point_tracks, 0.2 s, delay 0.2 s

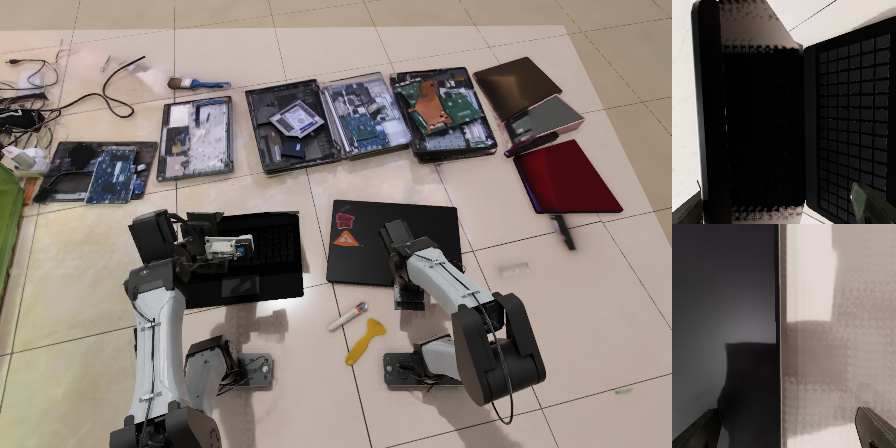R 186 161 899, 21 39 90, -7 92 -38, 85. L -254 21 801, 27 -32 91, 7 95 31, 86. Camera 904, -1 -47 -88
0: (408.5, 275.6, 0.792)
1: (409.9, 268.0, 0.919)
2: (410.1, 309.2, 0.879)
10: (187.5, 254.5, 0.692)
11: (226.3, 255.2, 0.818)
12: (218.4, 210.5, 0.785)

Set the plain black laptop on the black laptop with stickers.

0: (409.1, 276.8, 0.794)
1: (409.1, 270.3, 0.922)
2: (409.5, 311.5, 0.879)
10: (188.8, 256.7, 0.702)
11: (226.9, 259.8, 0.826)
12: (219.5, 215.6, 0.799)
